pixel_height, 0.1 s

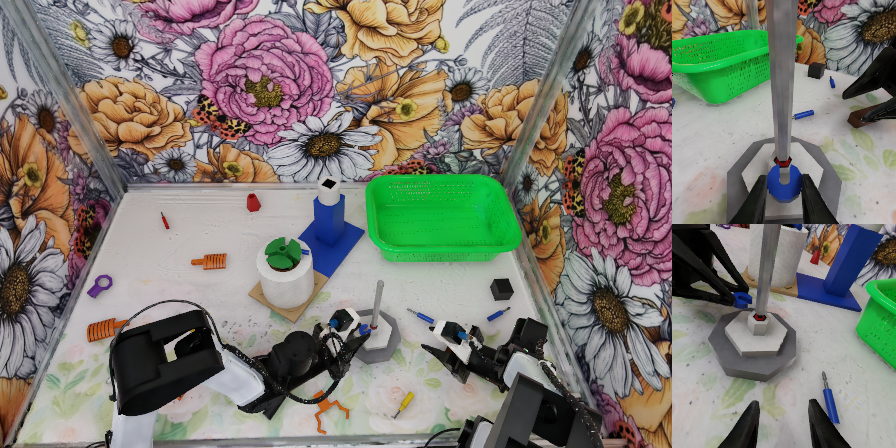R 200 800 369, -75 36 56, 51 -24 83, 36. L 54 798 382, 79 22 58, 59 -1 -81, 25. Camera 876, 0 76 65, 100 0 0

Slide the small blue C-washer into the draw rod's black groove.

R431339076500500500501 L361333070499499501475
